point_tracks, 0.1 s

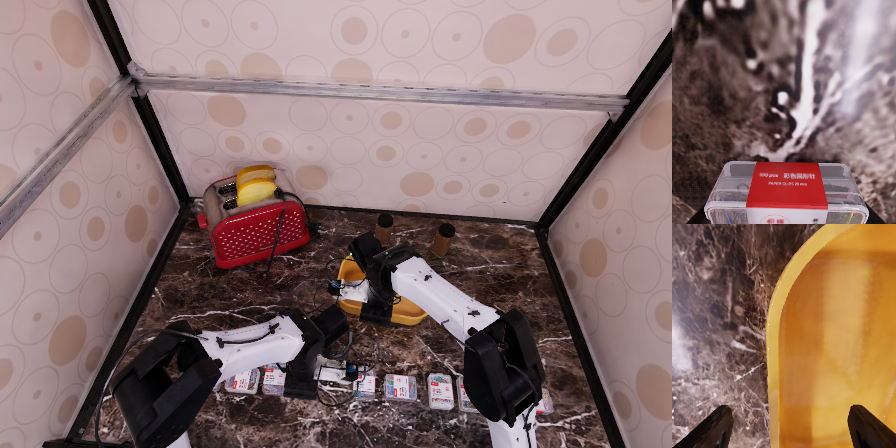R 94 199 866, -3 50 86, 19 -85 50, 72. L -71 351 808, -4 66 75, -8 74 -66, 68. Camera 859, 2 -65 -76
0: (381.6, 289.0, 0.762)
1: (372.2, 324.8, 0.843)
2: (377.4, 288.4, 0.888)
10: (302.7, 359.4, 0.718)
11: (301.6, 400.4, 0.778)
12: (307.0, 360.1, 0.837)

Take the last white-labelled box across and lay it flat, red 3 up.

0: (384.0, 292.0, 0.766)
1: (376.1, 329.5, 0.842)
2: (381.4, 293.6, 0.891)
10: (302.8, 359.5, 0.717)
11: (303.3, 390.9, 0.791)
12: (306.2, 369.3, 0.823)
